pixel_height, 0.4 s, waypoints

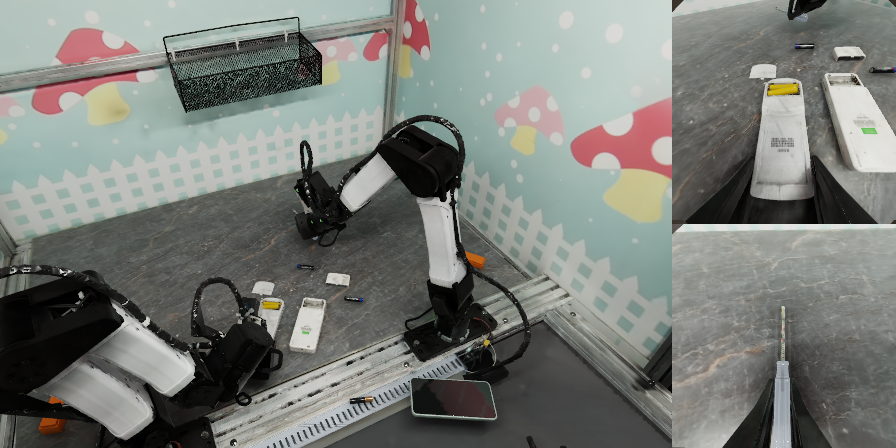R -80 727 894, -34 71 62, 88 2 47, 14. L -166 746 537, 12 56 82, 99 2 -16, 52. Camera 759, -1 63 78, 100 1 0

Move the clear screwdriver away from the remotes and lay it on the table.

R310229016505504501486 L258344013500500500460
